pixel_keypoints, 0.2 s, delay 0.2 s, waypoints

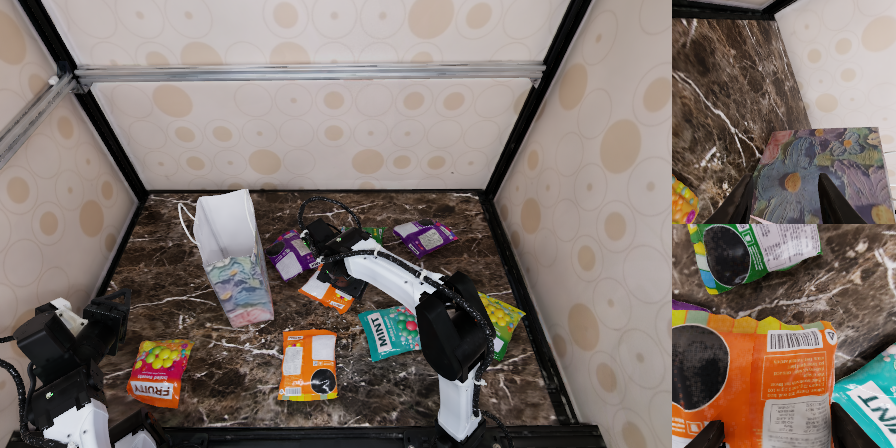R 25 142 904, 10 35 93, 88 40 -24, 68. L -434 162 751, -3 -43 90, 34 -85 -40, 45. Camera 884, 0 -64 -77

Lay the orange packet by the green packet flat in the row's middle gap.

R496607415484610423516628431 L255681499291600501287633498
